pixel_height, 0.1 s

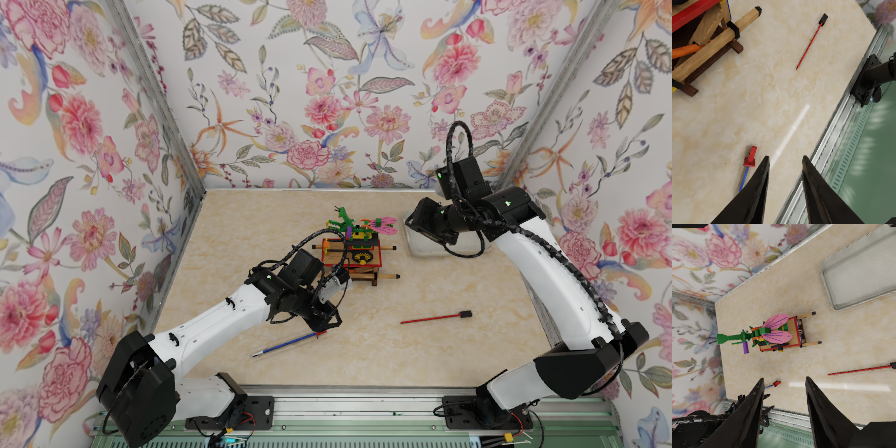R 187 562 461, -33 80 51, 87 47 -17, 40. L -2 743 319, 58 81 6, 55 -33 -77, 33. Camera 876, 0 77 64, 100 -1 0

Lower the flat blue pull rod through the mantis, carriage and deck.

R416226314500500500501 L323326133504510521501
